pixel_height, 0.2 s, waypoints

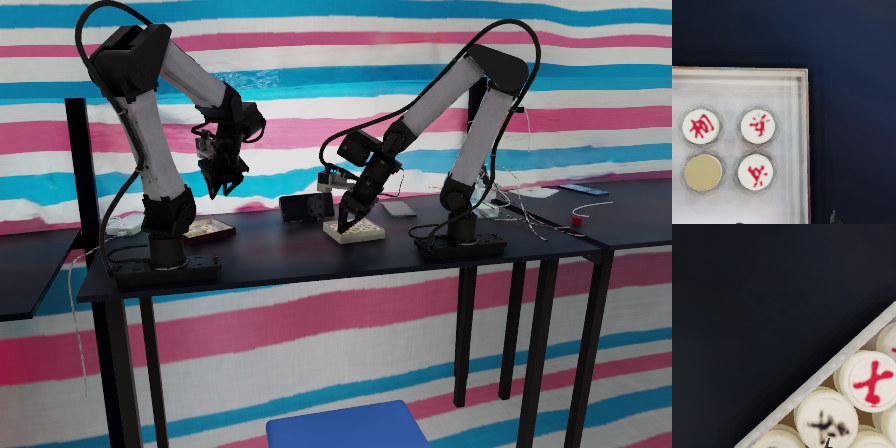R 20 340 1107, -47 87 17, 34 0 94, 33. L -281 270 1152, -29 85 44, 75 -9 66, 31. Camera 377, 0 29 96, 100 0 0

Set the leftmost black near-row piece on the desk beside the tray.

R345228035500499499499 L218189117503498500499
